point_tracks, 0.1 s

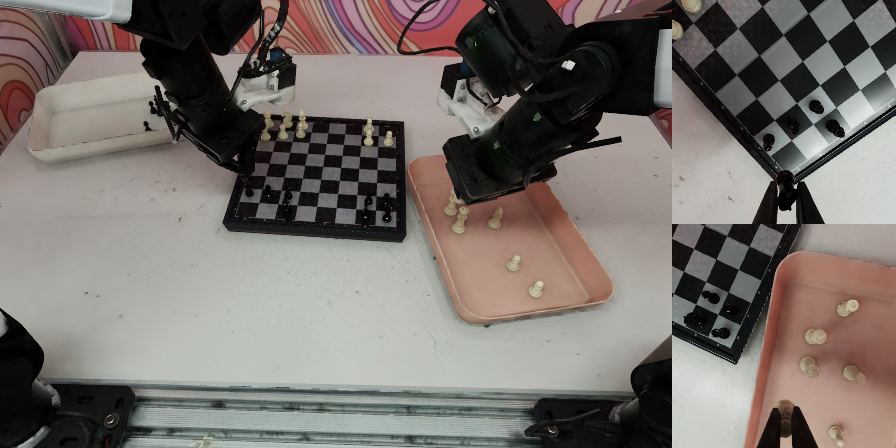R 151 -41 533, -16 29 95, 94 -25 23, 8. L -119 -75 581, 17 50 85, 73 52 -45, 11. Camera 483, 0 -66 -75
0: (520.6, 142.5, 0.420)
1: (454.8, 192.1, 0.530)
2: (475.7, 186.5, 0.536)
10: (202.6, 96.0, 0.479)
11: (250.1, 170.9, 0.574)
12: (234.8, 159.8, 0.588)

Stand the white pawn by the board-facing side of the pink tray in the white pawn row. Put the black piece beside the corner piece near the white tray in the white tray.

0: (481.3, 111.9, 0.442)
1: (429.8, 169.2, 0.551)
2: (446.8, 164.6, 0.557)
10: (152.0, 68.5, 0.493)
11: (203.5, 142.1, 0.593)
12: (188.2, 135.7, 0.602)
